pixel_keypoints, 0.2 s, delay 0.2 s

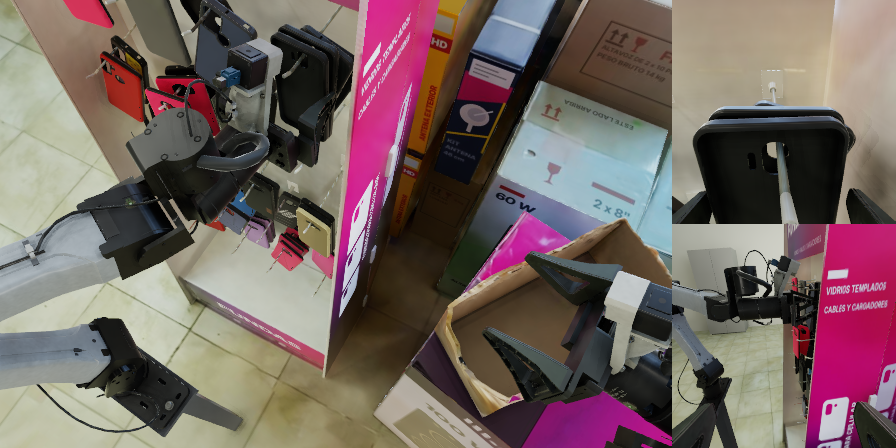R 173 70 477, -81 -55 21, 58 -70 41, 92. L -43 -161 584, 56 -74 36, 83 51 -24, 85. Camera 809, 0 -44 -90

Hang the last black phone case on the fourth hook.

R797724500653682498706544502 L367476479474394486397330485
